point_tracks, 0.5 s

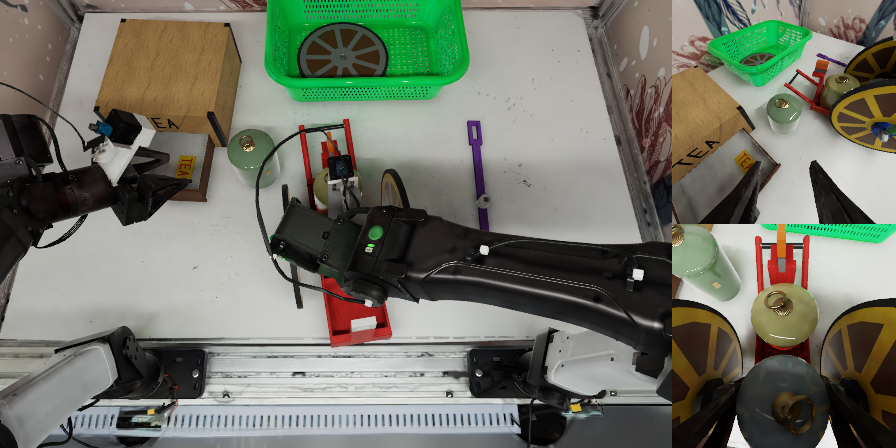R 15 12 622, -7 -19 98, 99 -15 4, 80. L -246 -77 611, 67 -29 69, 62 73 -29, 47. Camera 700, 0 -34 -94
0: (355.1, 251.8, 0.504)
1: (313.1, 236.6, 0.620)
2: (378.8, 226.9, 0.624)
10: (82.0, 191.3, 0.529)
11: (181.8, 187.9, 0.601)
12: (159.1, 156.7, 0.621)

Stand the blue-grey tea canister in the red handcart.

0: (354.5, 253.6, 0.507)
1: (316.5, 237.6, 0.623)
2: (374.5, 229.2, 0.626)
10: (82.1, 191.5, 0.529)
11: (181.7, 187.9, 0.602)
12: (159.3, 157.1, 0.621)
